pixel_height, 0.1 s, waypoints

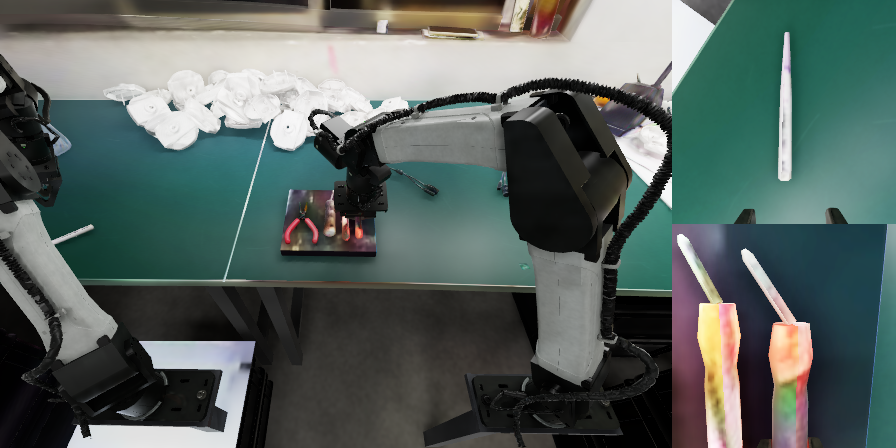R 43 503 434, 0 96 26, 100 0 0, 15. L -583 429 424, -28 94 -19, -57 0 82, 32. Camera 547, -1 78 63, 100 1 0

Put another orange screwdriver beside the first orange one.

R358215041500500502485 L046197118500501499499
